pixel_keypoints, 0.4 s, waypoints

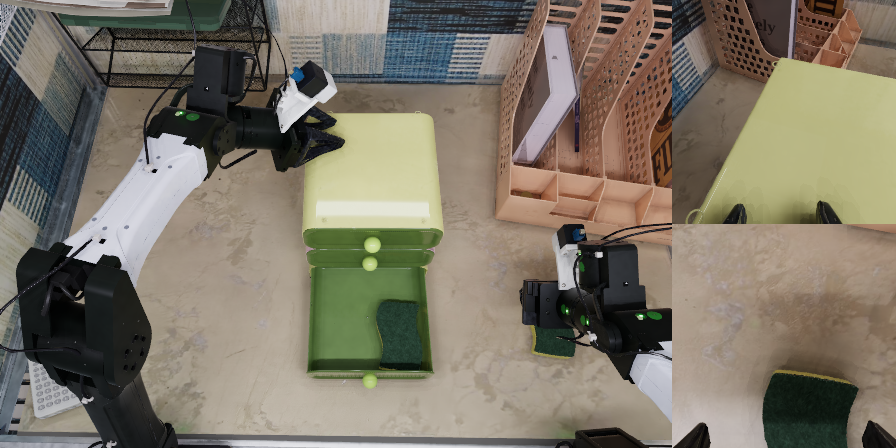R 342 112 809, 1 -5 100, 100 -1 -1, 83. L -7 -134 749, 87 -3 49, 28 86 -43, 36. Camera 858, -1 -43 -90

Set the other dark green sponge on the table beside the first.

R678670380615640401690640396 L419373527497404531486364534
